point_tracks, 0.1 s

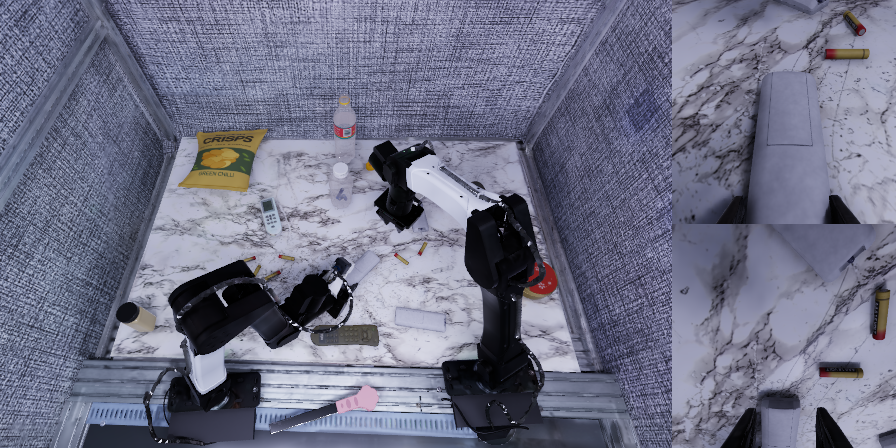R 150 2 915, 2 51 86, 74 57 -35, 34. L 26 151 922, 61 -28 74, 72 59 -37, 44. Camera 882, -3 -51 -86
0: (400.8, 198.0, 0.811)
1: (386.1, 218.7, 0.925)
2: (403.2, 230.7, 0.905)
10: (315.7, 303.1, 0.834)
11: (355.3, 290.6, 0.910)
12: (337.2, 274.4, 0.934)

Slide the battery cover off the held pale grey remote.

0: (398.5, 199.7, 0.811)
1: (384.2, 220.2, 0.924)
2: (401.0, 232.2, 0.905)
10: (315.7, 303.1, 0.834)
11: (351.9, 287.5, 0.915)
12: (340.5, 277.3, 0.930)
